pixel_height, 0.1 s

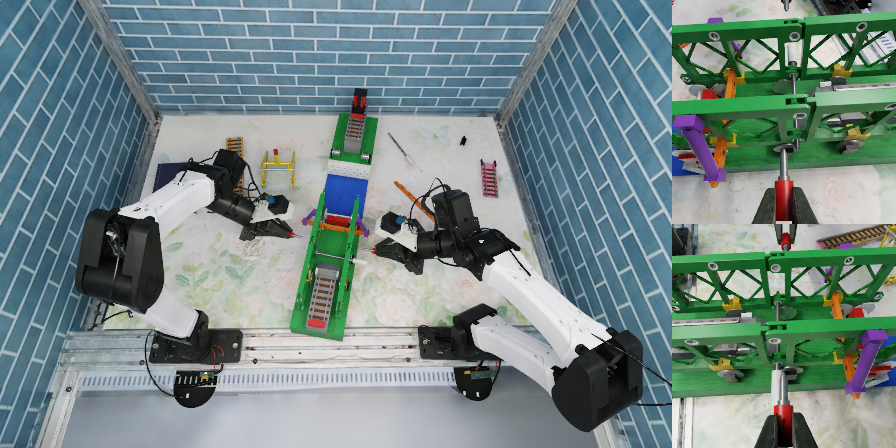R 117 726 346, -80 58 17, 22 1 98, 11. L -97 742 397, 80 58 -15, -21 4 -98, 11. Camera 890, 2 87 49, 100 -2 0

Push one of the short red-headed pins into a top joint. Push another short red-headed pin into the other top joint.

R377251163501500502489 L286235159495500495489
